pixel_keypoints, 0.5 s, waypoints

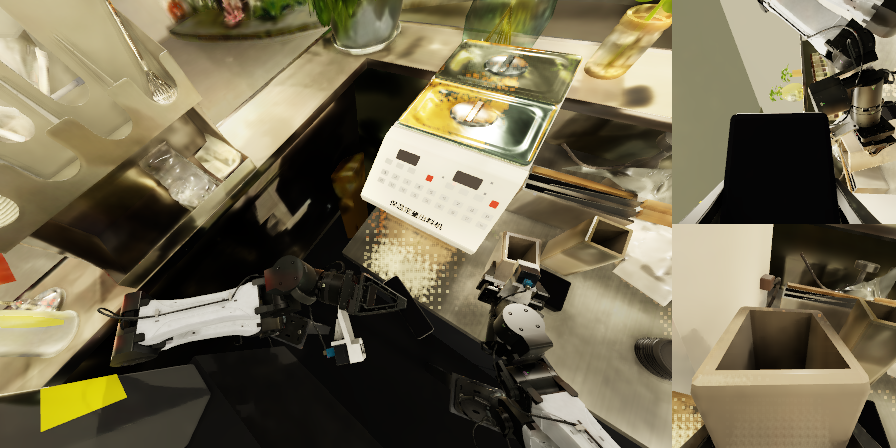R 422 114 524, 51 -68 53, 84 27 -47, 70. L 107 136 372, 93 11 -35, 29 37 88, 70. Camera 734, -16 -45 -88

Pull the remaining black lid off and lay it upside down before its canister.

R680590528679522478703535521 L501596525564626425556635525
